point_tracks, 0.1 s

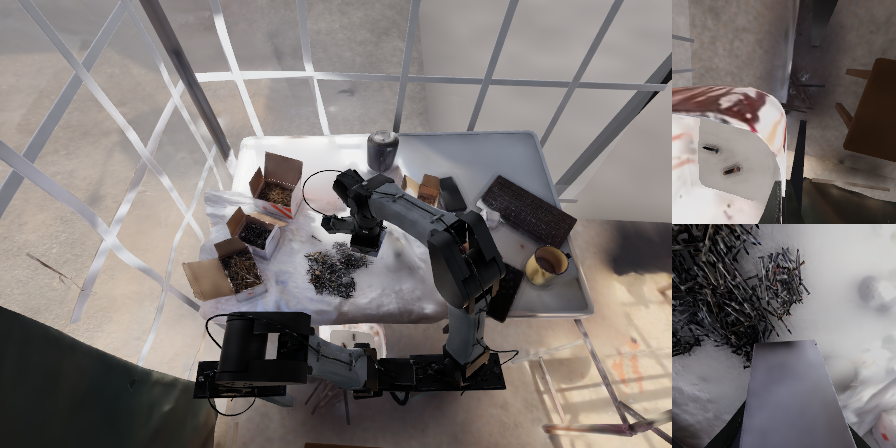R 80 48 933, 5 44 90, 23 -88 42, 44. L 74 362 879, 11 33 94, 12 93 -34, 2. Camera 906, -1 -50 -87
0: (367.7, 221.8, 0.826)
1: (364.1, 253.4, 0.920)
2: (368.9, 231.6, 0.947)
10: (364.4, 374.2, 0.766)
11: (366.7, 375.9, 0.875)
12: (365.3, 366.1, 0.883)

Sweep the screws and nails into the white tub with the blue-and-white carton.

0: (365.6, 210.7, 0.848)
1: (362.1, 243.2, 0.941)
2: (365.4, 222.4, 0.968)
10: (361.3, 375.3, 0.765)
11: (363.8, 376.3, 0.875)
12: (362.6, 367.6, 0.881)
